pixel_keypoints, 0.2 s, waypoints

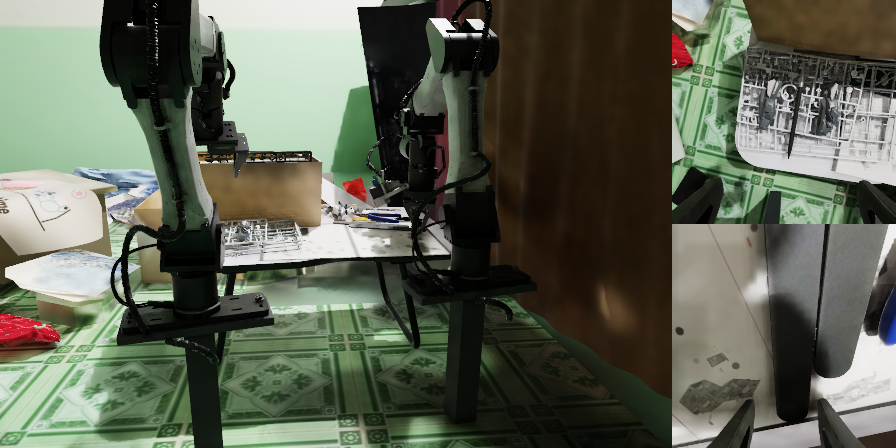R 189 4 1131, 0 97 25, 25 -24 94, 45. L -236 -96 930, -12 75 65, 96 -8 27, 93. Camera 315, -1 -97 -26

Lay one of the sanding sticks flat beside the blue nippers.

R585422500582505502584497496 L371337500406421501342425500
